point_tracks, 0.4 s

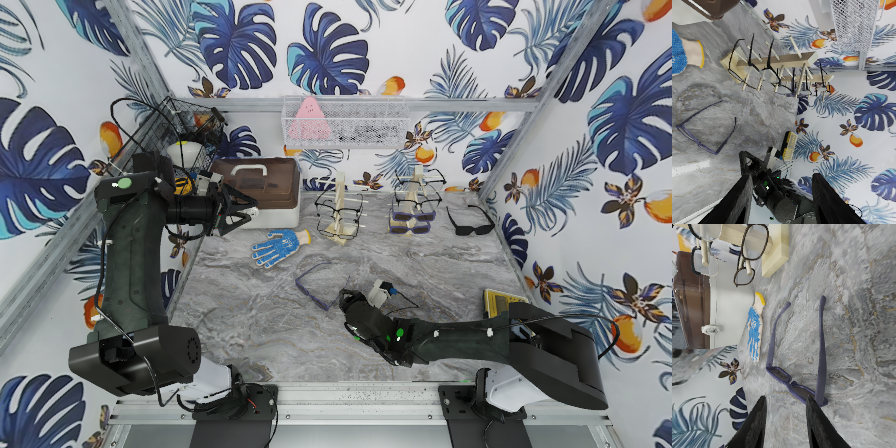R 27 206 729, -41 -28 87, 43 78 46, 32. L -198 -31 585, 74 -2 68, 49 -67 -56, 47. Camera 794, 0 -62 -78
0: (367.4, 322.3, 0.625)
1: (341.7, 290.4, 0.717)
2: (349.2, 302.1, 0.741)
10: (190.2, 209.6, 0.504)
11: (253.7, 199.7, 0.566)
12: (244.9, 220.2, 0.604)

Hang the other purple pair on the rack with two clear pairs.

0: (358.3, 327.3, 0.636)
1: (337.8, 291.7, 0.728)
2: (344.3, 303.2, 0.752)
10: (190.1, 209.7, 0.504)
11: (253.6, 199.8, 0.566)
12: (244.8, 220.2, 0.604)
